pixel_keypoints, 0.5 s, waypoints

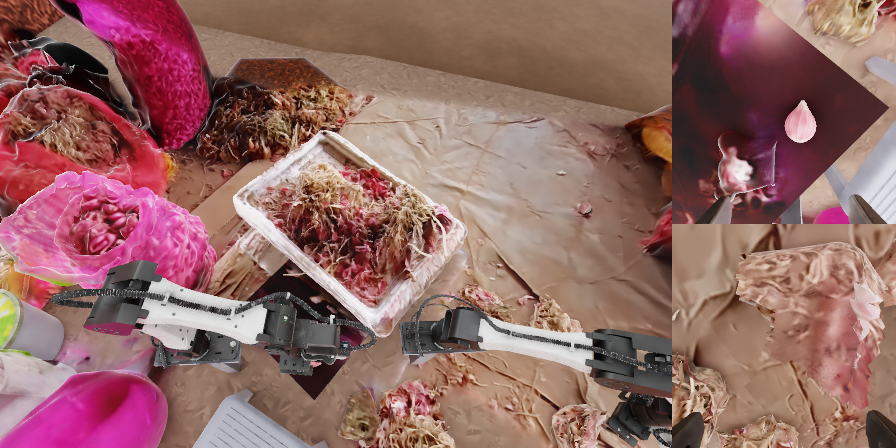R 728 491 877, 2 49 87, -72 61 -33, 93. L -73 299 796, 12 48 87, -8 87 -48, 67. Camera 1244, -1 -50 -86

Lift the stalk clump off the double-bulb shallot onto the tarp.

R814783497787759497766810496 L463681497471723497477670495
